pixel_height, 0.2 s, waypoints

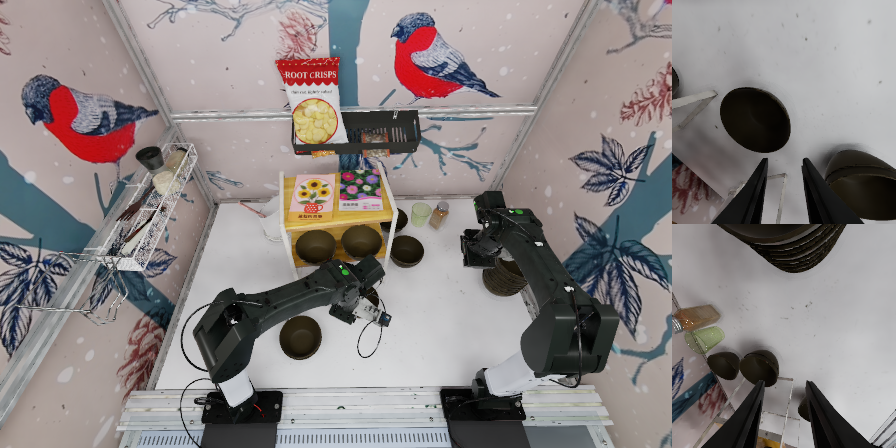R 360 707 456, 1 97 26, -6 26 -96, 40. L 28 782 342, 10 98 19, -46 22 -86, 35. Camera 897, -1 77 64, 100 2 0

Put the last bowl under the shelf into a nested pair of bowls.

R437253166502474499501 L351310106499503501501
